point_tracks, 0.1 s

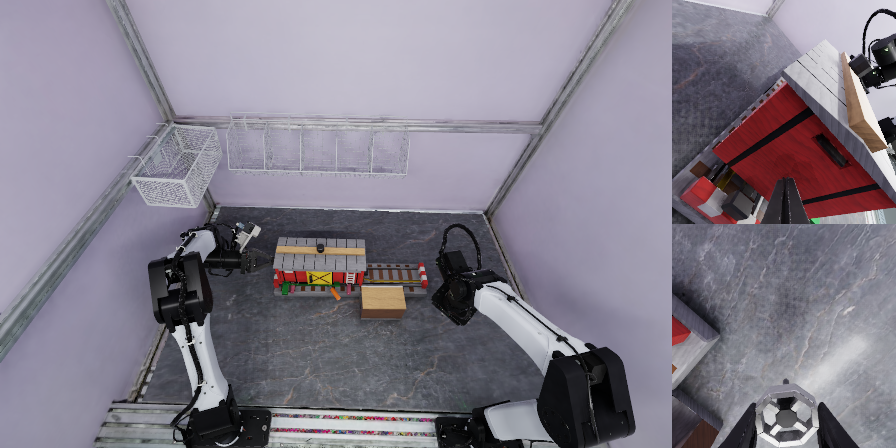R 321 249 806, 14 48 87, 68 59 -43, 39. L -195 112 853, 95 7 30, 29 9 -95, 0. Camera 859, 1 -64 -77
0: (457.2, 299.9, 0.702)
1: (438.7, 302.9, 0.818)
2: (456.1, 317.6, 0.793)
10: (230.4, 259.4, 0.818)
11: (272.4, 261.3, 0.844)
12: (271.9, 259.9, 0.863)

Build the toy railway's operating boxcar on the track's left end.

0: (460.5, 288.1, 0.673)
1: (438.5, 294.3, 0.785)
2: (443.8, 300.0, 0.779)
10: (230.3, 259.3, 0.818)
11: (272.4, 261.2, 0.844)
12: (271.9, 259.8, 0.863)
